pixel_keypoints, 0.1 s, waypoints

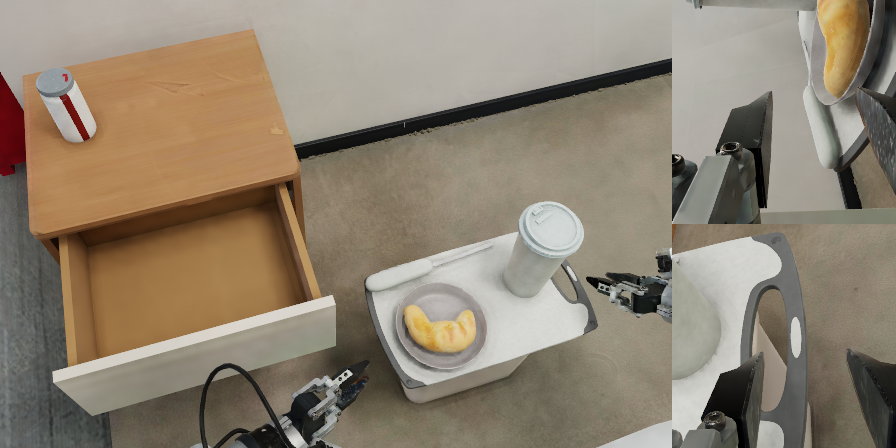R 417 85 988, -40 -20 89, 91 -13 38, 40. L 36 206 863, 74 -45 50, -1 73 69, 38. Camera 1134, 0 -54 -84

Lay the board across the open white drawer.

R830616500751585501777576499 L464813523525741521526712523
